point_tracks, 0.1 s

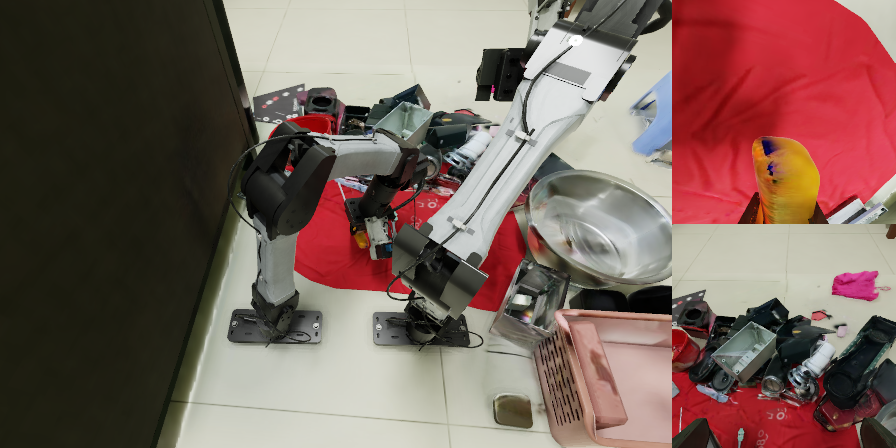R 276 -235 532, 4 -42 91, 100 2 -3, 92. L 51 14 796, -27 54 80, -91 12 -39, 24. Camera 730, -2 -59 -81
0: (552.3, 77.1, 0.424)
1: (474.8, 74.8, 0.534)
2: (547.2, 75.0, 0.531)
10: (376.3, 199.6, 0.701)
11: (349.4, 231.3, 0.788)
12: (366.0, 229.0, 0.805)

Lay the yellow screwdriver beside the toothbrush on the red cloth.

0: (552.2, 77.1, 0.424)
1: (474.7, 74.8, 0.534)
2: (547.0, 75.0, 0.530)
10: (396.4, 210.6, 0.701)
11: (365.9, 239.0, 0.787)
12: (373.4, 239.8, 0.795)
